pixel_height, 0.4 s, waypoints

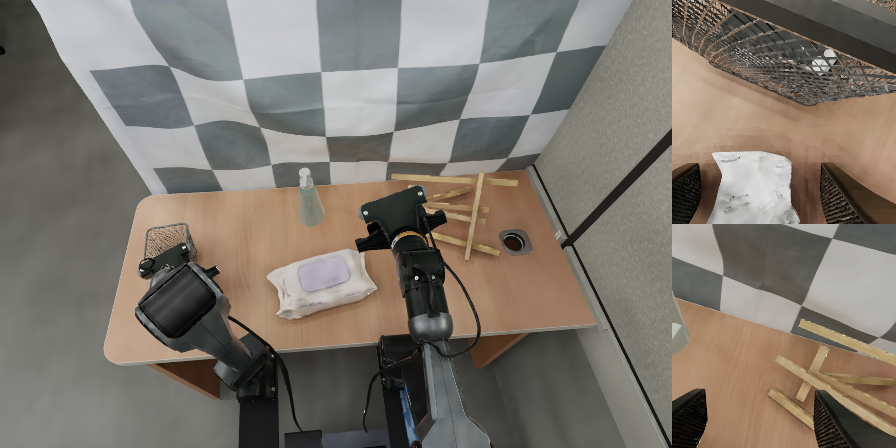R 96 678 427, -6 60 80, 94 -22 24, 59. L -377 900 367, -21 92 32, 83 -1 55, 65. Camera 913, -2 85 52, 100 3 0

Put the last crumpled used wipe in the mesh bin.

R393217236500500500501 L189290013500498500493
